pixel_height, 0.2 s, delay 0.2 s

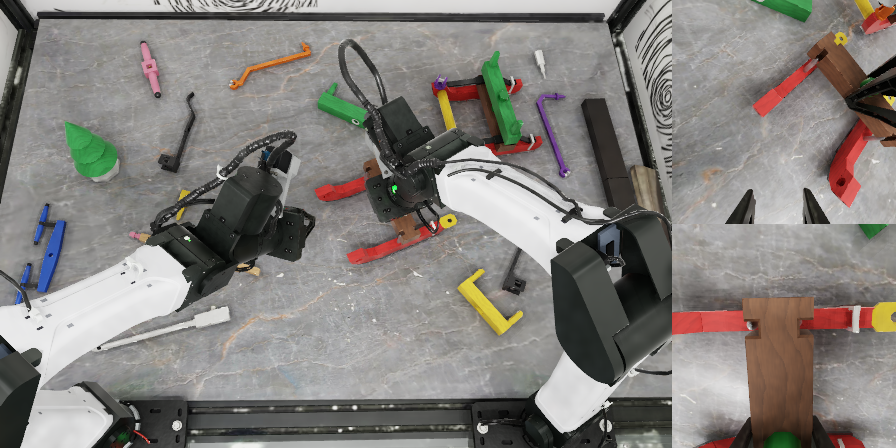R 102 793 347, -11 97 23, 92 1 39, 30. L -40 758 298, 50 72 48, 87 -36 -35, 29. Camera 853, 2 93 36, 100 -2 0

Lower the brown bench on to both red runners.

R390203048501500500489 L301220095500500500501
